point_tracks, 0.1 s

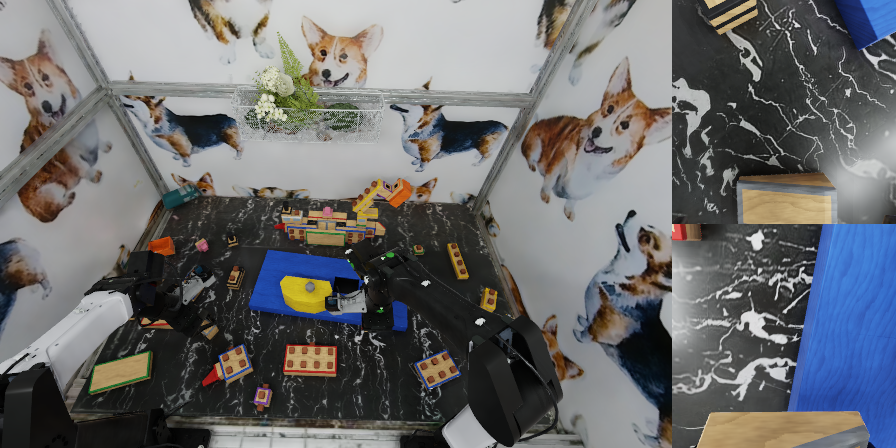R 89 229 737, -4 63 78, 0 -78 63, 63. L -344 224 757, 28 38 88, 82 39 -42, 85. Camera 803, 2 -65 -76
0: (379.8, 295.8, 0.643)
1: (373.6, 334.2, 0.711)
2: (371.1, 301.3, 0.763)
10: (162.7, 305.8, 0.651)
11: (213.4, 323.5, 0.734)
12: (187.3, 302.2, 0.779)

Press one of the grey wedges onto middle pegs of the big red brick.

0: (347.3, 308.8, 0.621)
1: (343.9, 339.2, 0.699)
2: (344.4, 321.7, 0.726)
10: (177.0, 298.4, 0.663)
11: (212.3, 330.7, 0.736)
12: (183.1, 309.9, 0.773)
